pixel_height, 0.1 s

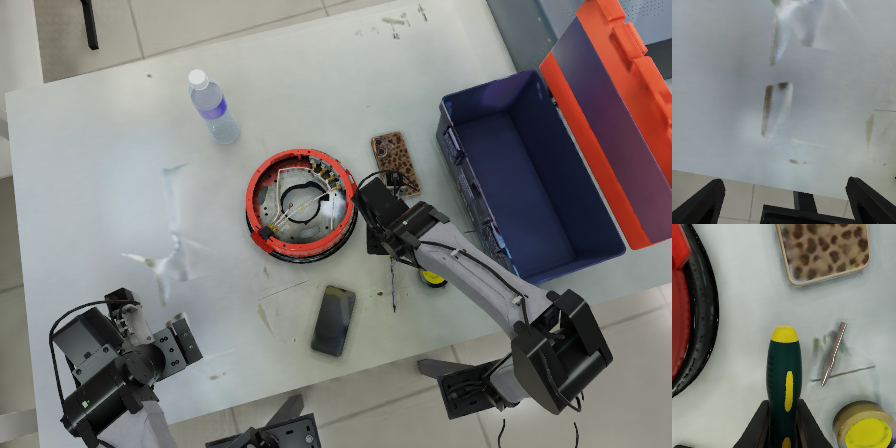R 108 886 205, 2 97 23, 100 -2 2, 19. L -285 787 -8, -10 97 22, 89 -1 45, 89. Camera 949, 0 97 25, 100 0 0

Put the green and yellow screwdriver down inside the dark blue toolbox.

R420217134502489493481 L162349162500500500501
